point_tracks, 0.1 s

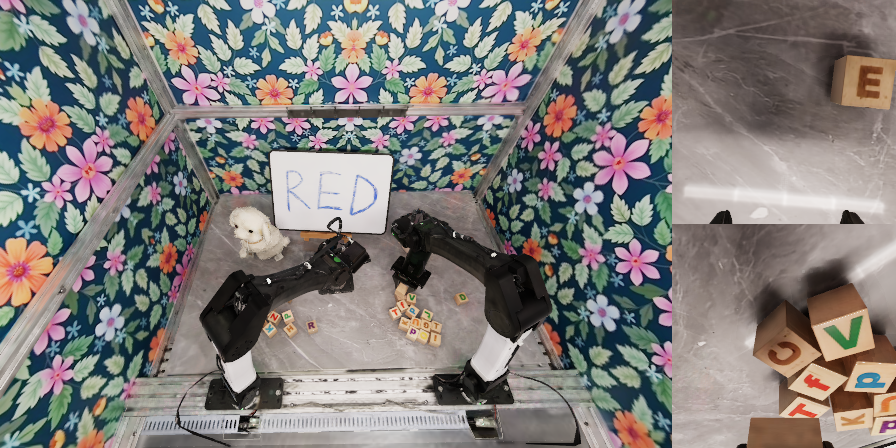R 206 199 840, -12 75 64, 80 46 -39, 29. L -4 192 862, -3 34 94, 99 -9 6, 50. Camera 875, 0 -62 -79
0: (414.9, 262.7, 0.762)
1: (395.8, 284.2, 0.849)
2: (410.0, 293.0, 0.830)
10: (335.8, 279.3, 0.749)
11: (345.6, 283.7, 0.864)
12: (323.7, 286.0, 0.860)

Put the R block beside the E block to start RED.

0: (415.0, 262.8, 0.762)
1: (400.0, 286.9, 0.843)
2: (405.8, 290.4, 0.835)
10: (324.4, 287.9, 0.721)
11: (337.6, 295.8, 0.831)
12: (313.2, 300.2, 0.824)
